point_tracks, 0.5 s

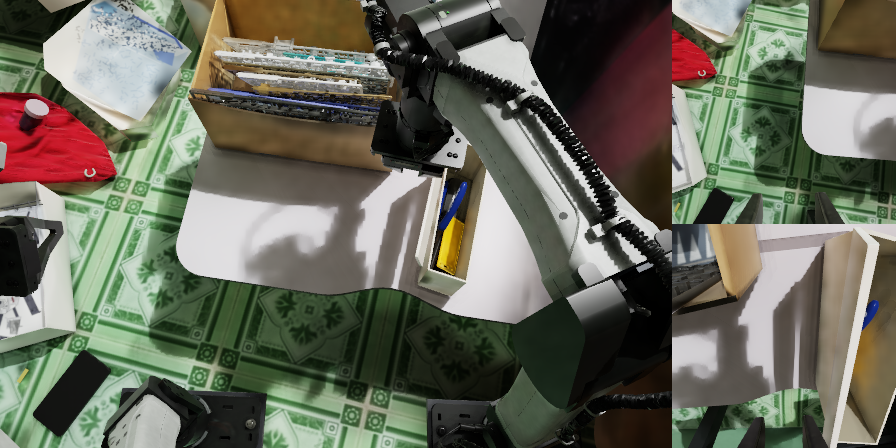R 97 -74 605, 3 30 95, 97 22 -10, 21. L -315 6 500, 11 -31 95, 99 4 -10, 29. Camera 729, -2 -32 -95
0: (425.8, 118.1, 0.491)
1: (396.2, 163.1, 0.607)
2: (427.9, 169.7, 0.603)
10: (-64.4, 276.1, 0.387)
11: (60.3, 230.7, 0.498)
12: (17.0, 228.6, 0.503)

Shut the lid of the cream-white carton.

0: (467.1, 138.1, 0.509)
1: (428.8, 174.8, 0.626)
2: (460.1, 180.8, 0.623)
10: (-64.1, 276.1, 0.387)
11: (61.1, 230.9, 0.498)
12: (16.8, 228.8, 0.503)
